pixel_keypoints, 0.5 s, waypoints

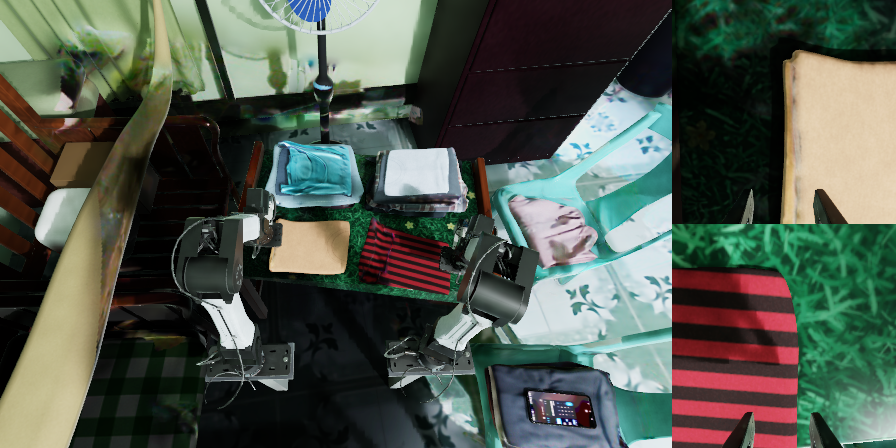R 335 117 1050, 4 22 97, 98 18 -8, 34. L -198 41 1079, 2 16 99, 100 4 -3, 37. Camera 1029, 0 -48 -88

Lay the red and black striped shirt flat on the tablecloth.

R625553534602557530624563530 L425512500445521500424520500
